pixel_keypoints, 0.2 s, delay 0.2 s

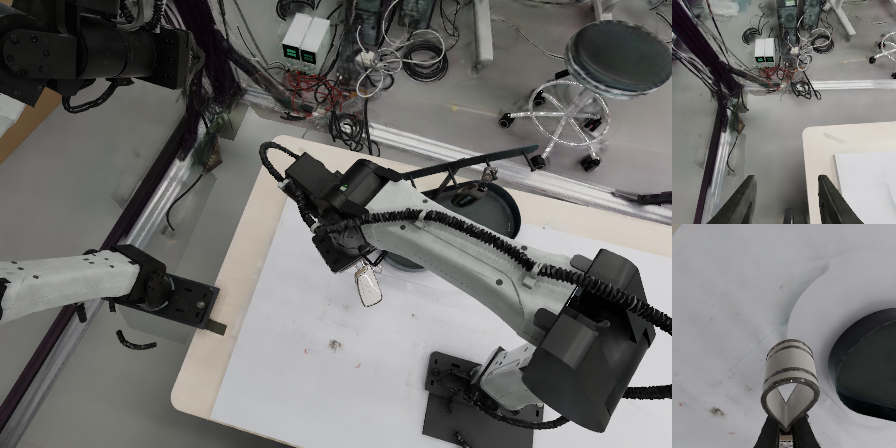R 23 46 628, 2 29 96, 84 -53 15, 10. L -213 -238 507, 21 -39 90, 94 32 -9, 44. Camera 704, 0 -36 -93

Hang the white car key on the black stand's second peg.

R587538363554528399566520395 L284240501371256500327236501
